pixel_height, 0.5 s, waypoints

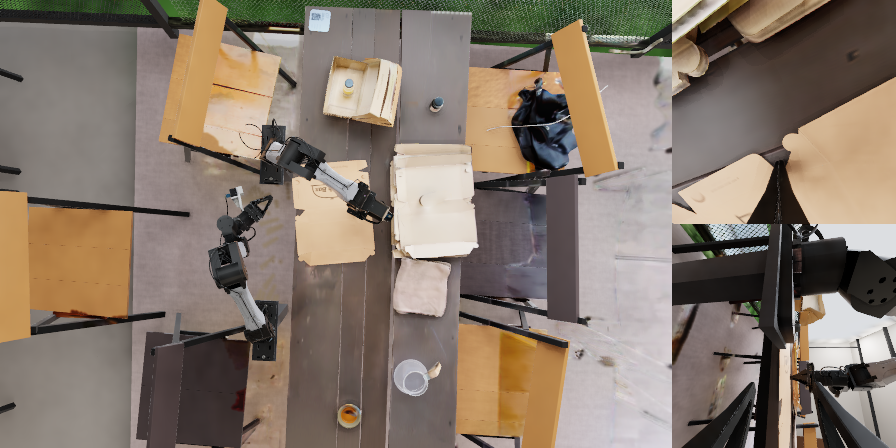R -227 1965 152, 74 11 67, 14 -99 2, 61. L 107 1972 130, 14 99 -4, -46 3 -89, 0. Camera 1987, 0 100 3, 100 0 0

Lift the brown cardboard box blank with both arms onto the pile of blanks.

R269199022500500500499 L349203017502501510500
